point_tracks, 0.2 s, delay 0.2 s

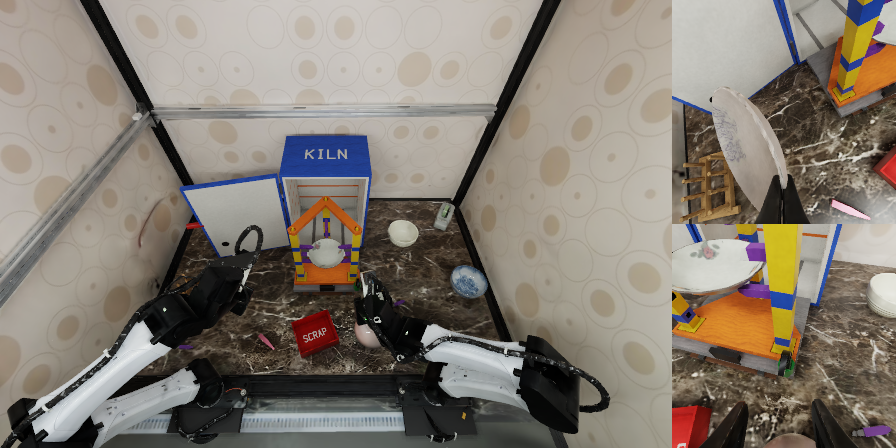R 83 206 837, -24 -32 92, 96 -20 18, 45. L -247 155 748, 7 -14 99, 89 45 0, 2. Camera 907, 0 -64 -77
0: (379.7, 319.1, 0.727)
1: (353.8, 296.4, 0.831)
2: (374.5, 291.0, 0.843)
10: (220.6, 301.3, 0.630)
11: (245.9, 284.6, 0.748)
12: (238.3, 280.8, 0.748)

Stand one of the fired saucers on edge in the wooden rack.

0: (366.3, 317.0, 0.781)
1: (350.2, 289.4, 0.885)
2: (367.2, 287.8, 0.889)
10: (209.8, 295.7, 0.651)
11: (232.8, 278.4, 0.770)
12: (225.4, 277.5, 0.769)
